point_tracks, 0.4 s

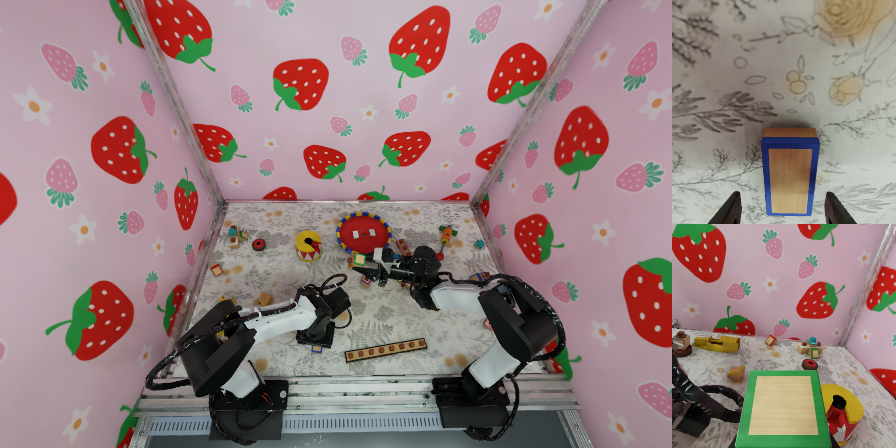R 62 112 793, -98 -16 10, 19 -88 43, 31. L -59 355 832, -3 64 76, 99 13 -7, 49. Camera 904, 2 -63 -78
0: (398.7, 270.1, 0.782)
1: (355.8, 271.1, 0.782)
2: (358.5, 254.5, 0.804)
10: (315.5, 326.4, 0.740)
11: (327.7, 342.3, 0.830)
12: (305.4, 338.8, 0.834)

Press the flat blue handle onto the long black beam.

0: (398.7, 270.0, 0.782)
1: (356.6, 265.9, 0.789)
2: (357.7, 259.4, 0.798)
10: (317.0, 327.6, 0.756)
11: (329.4, 342.7, 0.845)
12: (307.2, 339.4, 0.850)
